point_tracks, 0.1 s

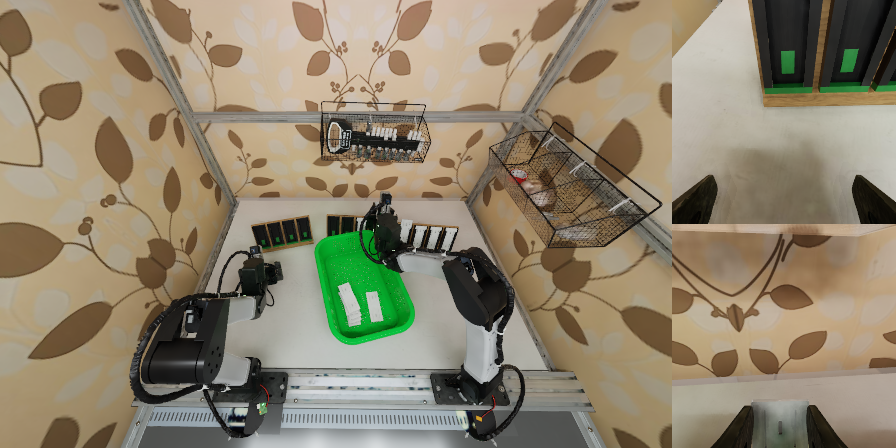R 161 -67 833, 6 -73 68, 100 6 -3, 38. L -270 159 840, -18 -26 95, 98 -16 14, 94. Camera 792, -1 -63 -77
0: (382.0, 230.0, 0.751)
1: (371.6, 205.3, 0.833)
2: (387.2, 206.2, 0.832)
10: (259.0, 283.3, 0.726)
11: (279.1, 263.9, 0.848)
12: (247.7, 269.7, 0.832)

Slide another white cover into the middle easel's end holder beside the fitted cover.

0: (380.8, 234.9, 0.763)
1: (371.8, 210.4, 0.847)
2: (386.1, 211.2, 0.844)
